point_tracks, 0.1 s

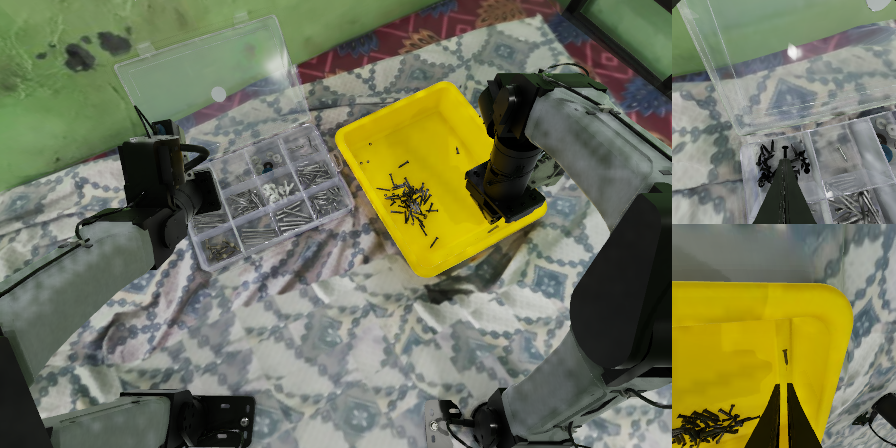R 264 -12 605, 18 52 84, 42 73 -54, 9. L -247 -71 636, -13 -34 93, 98 -20 7, 2. Camera 622, -1 -35 -94
0: (508.4, 171.5, 0.504)
1: (487.2, 211.0, 0.613)
2: (498.4, 223.2, 0.597)
10: (177.5, 202.9, 0.524)
11: (202.6, 182.7, 0.637)
12: (190.2, 185.1, 0.635)

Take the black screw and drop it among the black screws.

0: (510.4, 172.3, 0.507)
1: (488.0, 210.4, 0.616)
2: (501.2, 224.7, 0.598)
10: (177.9, 202.8, 0.524)
11: (206.2, 181.8, 0.637)
12: (185.9, 185.8, 0.635)
